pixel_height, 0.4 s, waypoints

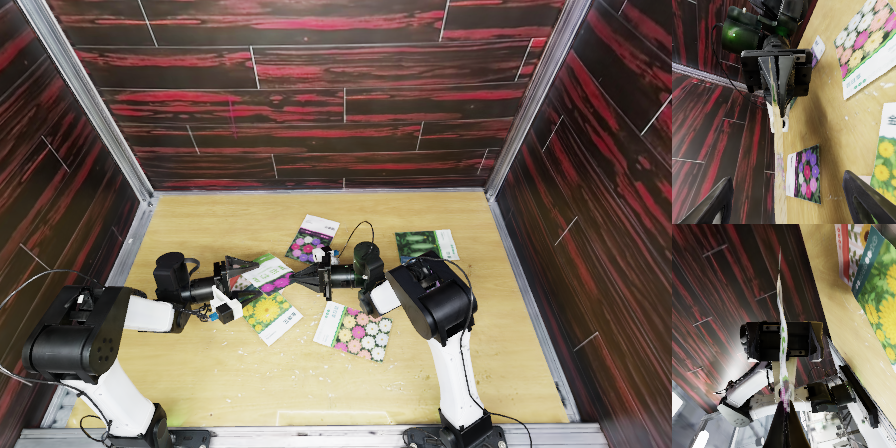R -107 744 446, -100 2 -1, 2 93 -38, 2. L -198 747 441, 95 11 28, 0 92 -38, 80. Camera 883, -1 77 63, 100 1 0

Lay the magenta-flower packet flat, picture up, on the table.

R294277142502500501498 L260276139502498501461
